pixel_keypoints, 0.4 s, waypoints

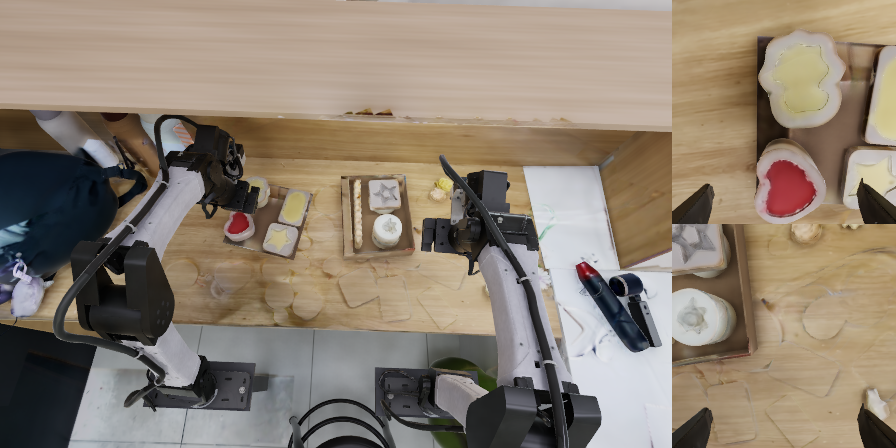R 235 31 744, 2 7 100, 100 7 -2, 91. L -240 -54 849, 5 16 99, 98 17 -8, 91. Camera 852, 1 -41 -91

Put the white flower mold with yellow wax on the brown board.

R632519500584520500640525500 L342499361394507388340505378
